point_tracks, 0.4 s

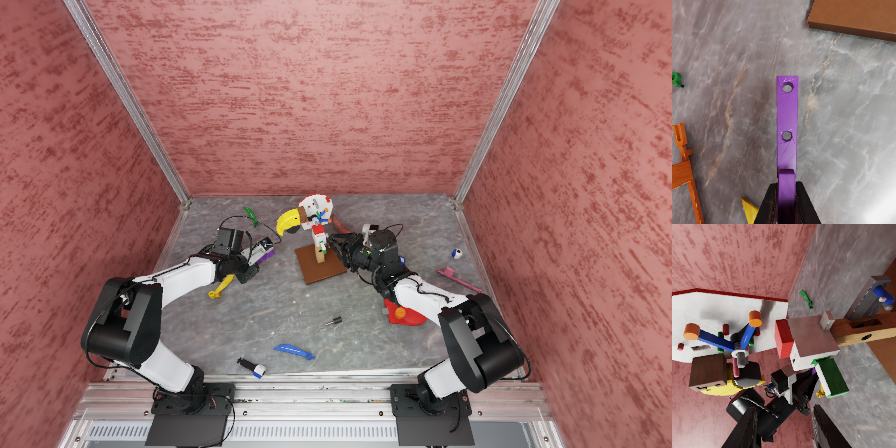R -4 54 839, -75 -32 58, 18 74 64, 34. L -273 133 949, 17 13 98, 62 76 -21, 9. Camera 889, 0 -64 -77
0: (368.0, 258.6, 0.770)
1: (332.8, 235.9, 0.822)
2: (336.1, 248.8, 0.856)
10: (234.8, 264.5, 0.832)
11: (255.9, 267.9, 0.946)
12: (250.9, 260.9, 0.952)

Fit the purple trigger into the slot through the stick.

0: (372.4, 262.9, 0.764)
1: (333.5, 246.3, 0.816)
2: (337.4, 260.0, 0.844)
10: (240.8, 283.3, 0.771)
11: (258.0, 273.3, 0.890)
12: (254.0, 268.2, 0.889)
